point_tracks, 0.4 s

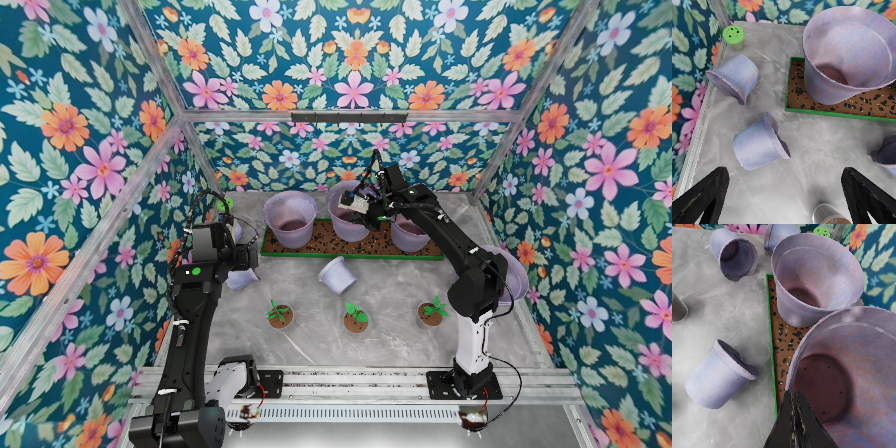R 51 -12 835, -69 26 67, 13 -87 47, 4. L -279 77 754, -6 -11 99, 100 -6 5, 90. Camera 890, 0 -62 -79
0: (383.1, 208.8, 0.754)
1: (351.8, 223.6, 0.829)
2: (352.6, 217.0, 0.840)
10: (222.3, 261.8, 0.635)
11: (257.5, 250.0, 0.757)
12: (218.0, 252.6, 0.751)

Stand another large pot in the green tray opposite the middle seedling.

0: (380.7, 212.3, 0.775)
1: (350.7, 226.8, 0.850)
2: (351.3, 221.4, 0.860)
